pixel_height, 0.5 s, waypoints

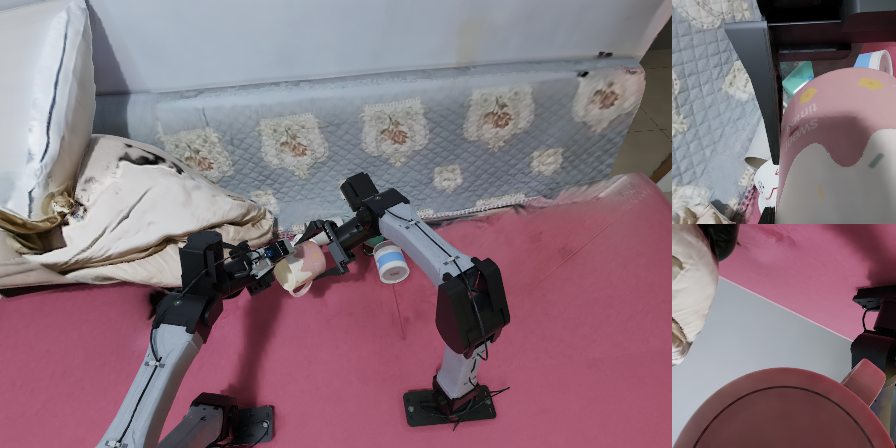R -79 687 382, -84 44 -30, 48 37 -79, 83. L -137 655 380, 61 45 65, 47 45 -76, 6. Camera 952, -2 82 57, 100 3 0

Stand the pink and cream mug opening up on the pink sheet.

R309260265506499500509 L280254300497499496494
